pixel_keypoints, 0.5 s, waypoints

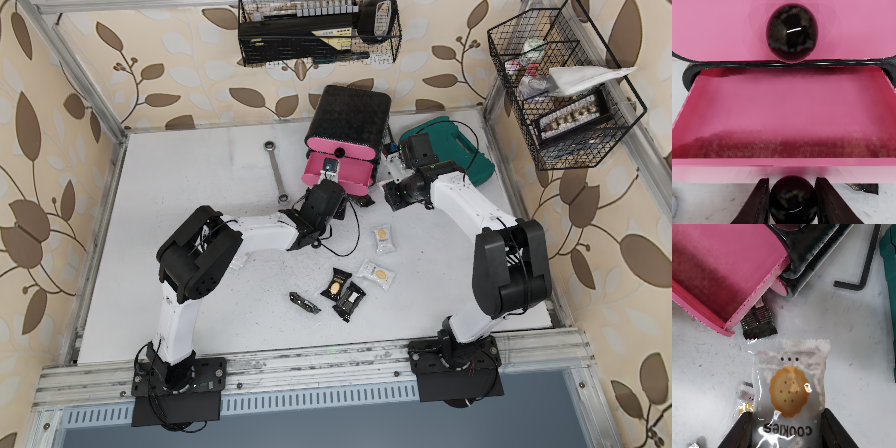R 148 -72 1011, -20 6 98, 90 -39 21, 39. L -8 -87 1062, 22 -48 85, 97 21 -13, 29. Camera 969, -1 -50 -87

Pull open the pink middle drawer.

R579445500550462501569451499 L477520460497487465481482464
